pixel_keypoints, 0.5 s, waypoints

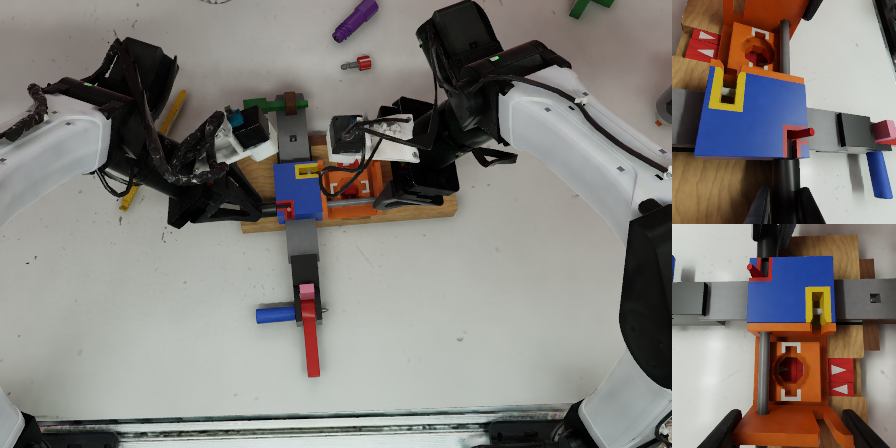R 50 -55 834, -55 32 77, -11 -94 32, 64. L -98 -20 838, 74 37 56, 10 77 -63, 16. Camera 854, 4 -31 -95

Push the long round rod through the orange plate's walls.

R615361500548450511544399494 L327462471418486508417460484
